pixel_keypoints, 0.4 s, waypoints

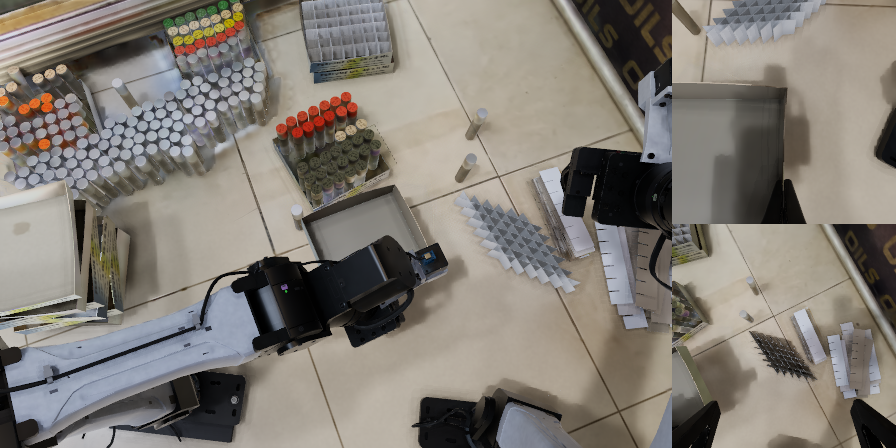R 294 -44 538, 6 -20 98, 99 11 -3, 95. L 70 95 682, 50 7 86, 38 88 -29, 3. Camera 810, 0 -30 -95

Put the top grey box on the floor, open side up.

L528618598569626580567608578
